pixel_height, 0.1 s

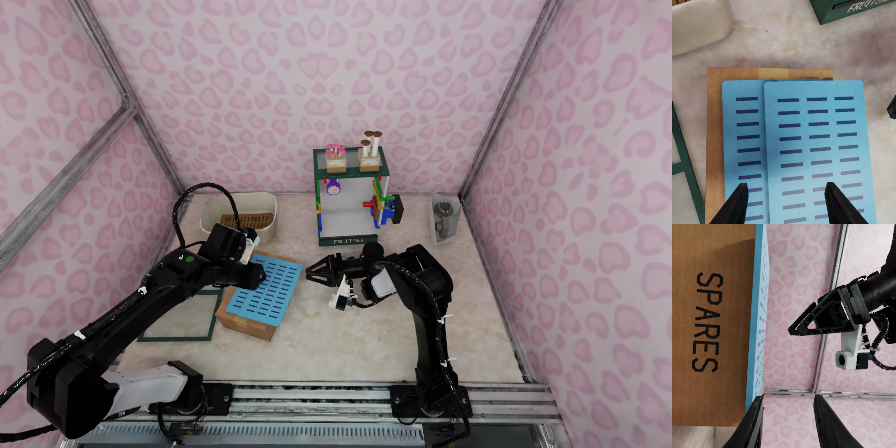R -70 746 440, -99 -3 -16, 5 -99 -10, 37. L -224 717 419, 25 87 44, 95 -12 -30, 56. Camera 880, 0 77 64, 100 0 0

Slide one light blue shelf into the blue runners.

R308280106489497494500 L254275162500500500501
